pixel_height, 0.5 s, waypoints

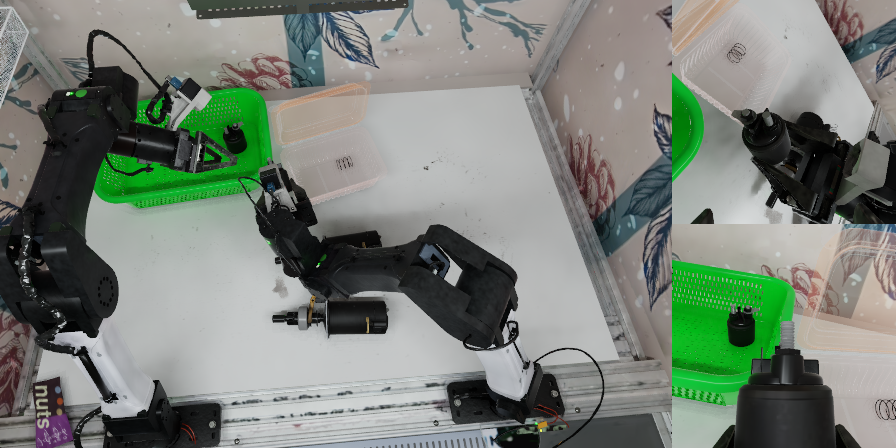R -120 715 437, -27 23 93, 95 -12 30, 50. L -209 616 440, 80 58 14, 56 -65 -51, 76. Camera 847, -1 89 45, 100 1 0

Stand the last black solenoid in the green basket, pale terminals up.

R266185156508494507457 L221159231500500500501
